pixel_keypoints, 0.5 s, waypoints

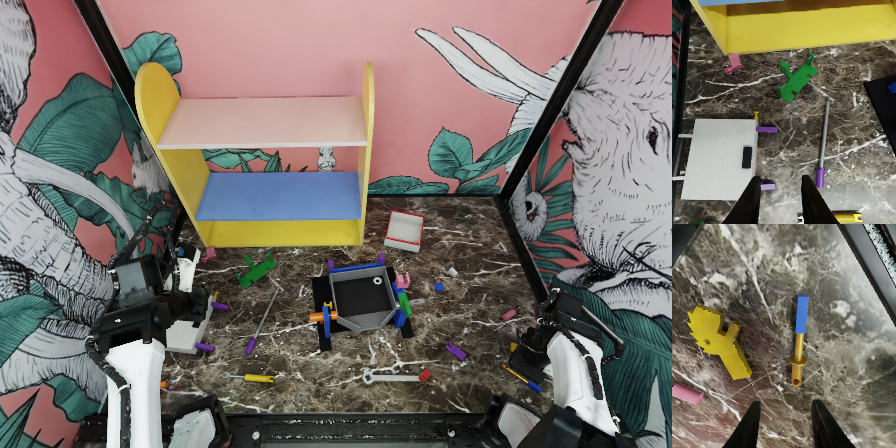R 435 325 783, 12 56 82, -63 68 -37, 35. L -298 152 729, 6 -1 100, 100 8 -6, 28. Camera 878, 0 -64 -77

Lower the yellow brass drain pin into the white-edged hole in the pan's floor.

R702692507686696507675728503 L334625500374605500355602500
